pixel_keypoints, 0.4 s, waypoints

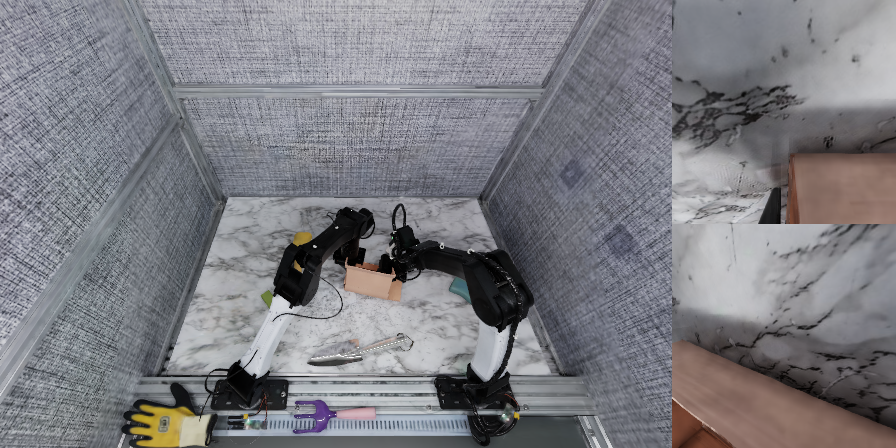R 148 180 973, -49 43 76, 84 45 29, 0. L 45 157 985, 0 69 72, 97 17 -16, 9. Camera 881, 0 -64 -77

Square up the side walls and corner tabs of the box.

R566564507542579508546583508 L514534498516566499511565498
